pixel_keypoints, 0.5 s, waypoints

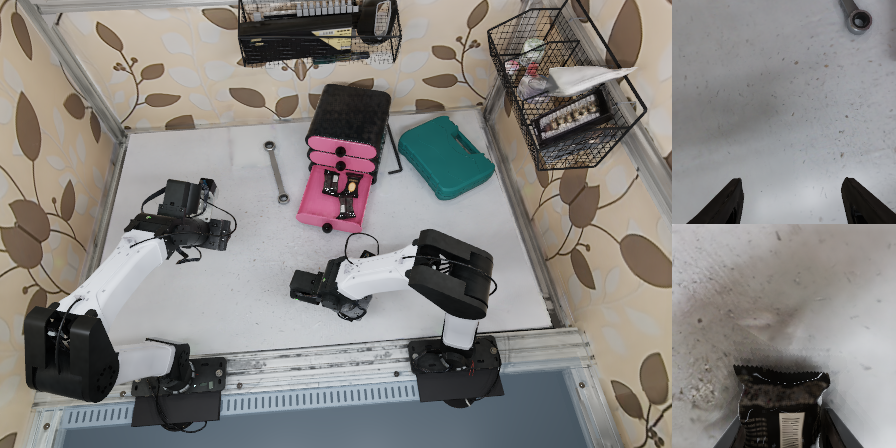R 38 181 997, 18 20 96, 86 43 -25, 43. L -288 18 965, 11 3 99, 98 16 -11, 64. Camera 969, -1 -50 -87

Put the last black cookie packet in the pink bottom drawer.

R509593430508590438528607438 L355511500396517500360507500
